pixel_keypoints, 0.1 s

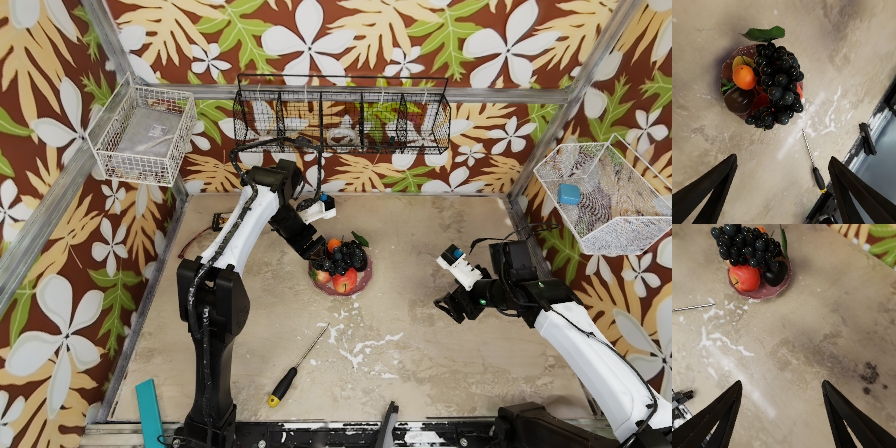R 263 159 796, -42 17 89, 73 -52 44, 83. L -62 62 846, 41 61 68, 56 42 -71, 95. Camera 885, 1 -63 -78

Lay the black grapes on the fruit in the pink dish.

R655603500598624498626582502 L449490499487553497462517503
